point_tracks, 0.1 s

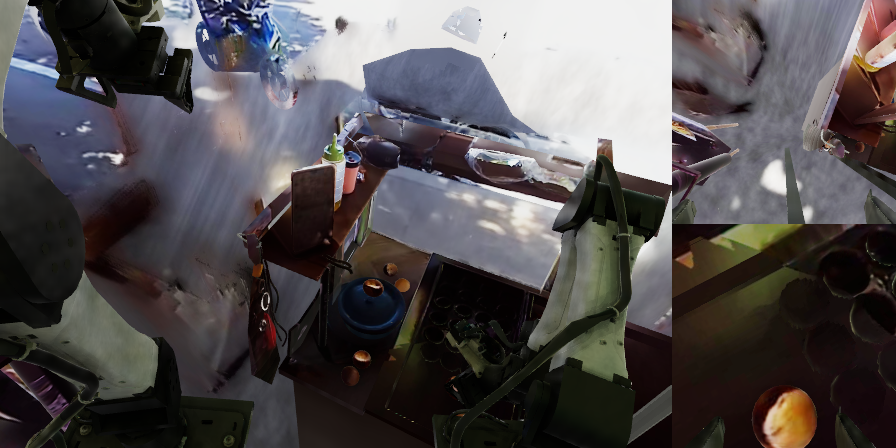R 244 301 806, -35 26 90, 83 -37 43, 60. L -230 -151 508, 3 32 95, 99 8 -6, 92. Camera 548, 3 -73 -69
0: (505.5, 384.1, 0.698)
1: (446.6, 389.8, 0.789)
2: (475.3, 368.2, 0.823)
10: (90.5, 25.1, 0.394)
11: (192.8, 103.6, 0.505)
12: (104.6, 97.5, 0.511)

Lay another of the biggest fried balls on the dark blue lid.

0: (501.5, 391.4, 0.718)
1: (444.6, 396.0, 0.809)
2: (473.0, 374.4, 0.843)
10: (90.3, 25.0, 0.394)
11: (192.7, 103.6, 0.505)
12: (104.5, 97.5, 0.511)
